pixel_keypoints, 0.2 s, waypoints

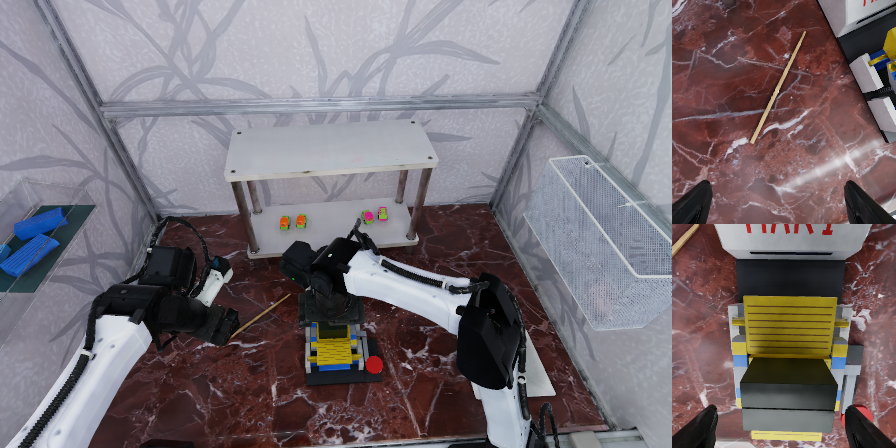R -11 209 761, -2 56 83, 100 -4 5, 81. L -245 194 711, 17 32 93, 93 26 -26, 87. Camera 828, 0 -70 -72

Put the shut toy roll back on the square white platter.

R495616526471648523519645522 L347634500405654499359627501
